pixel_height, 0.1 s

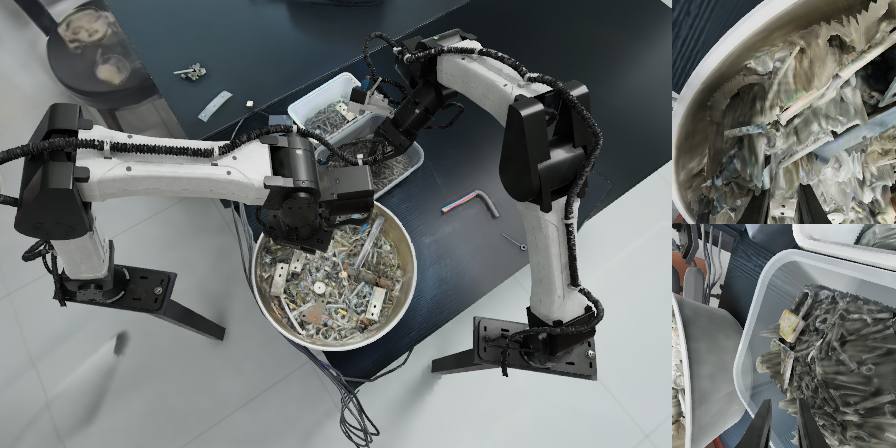R 74 695 414, -59 71 -39, 31 64 71, 19. L -55 668 233, -3 100 -1, 96 3 -27, 20. Camera 770, 0 93 37, 100 0 0

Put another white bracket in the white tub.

R385151104512500476501 L301240116500500500480
